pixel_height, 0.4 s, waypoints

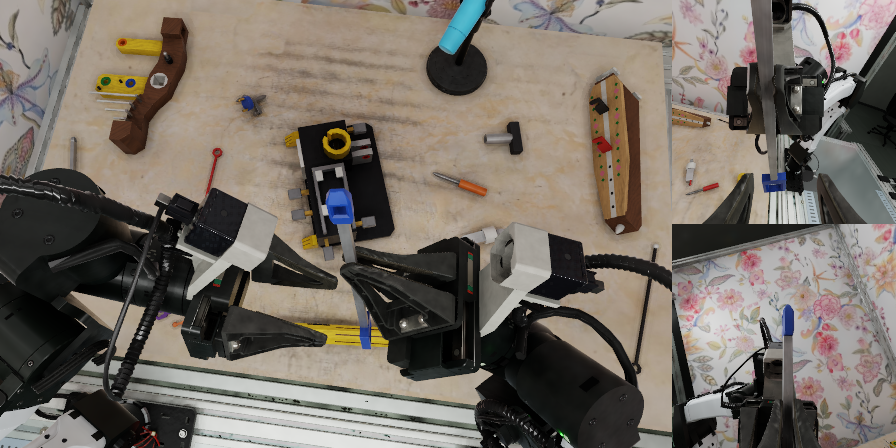R 14 316 52, -79 -53 31, 16 31 94, 7. L -17 371 27, 97 8 -21, -17 -33 -93, 45. Camera 764, -1 97 25, 100 1 0

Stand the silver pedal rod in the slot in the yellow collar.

R359267448500500500493 L352304392501493501499
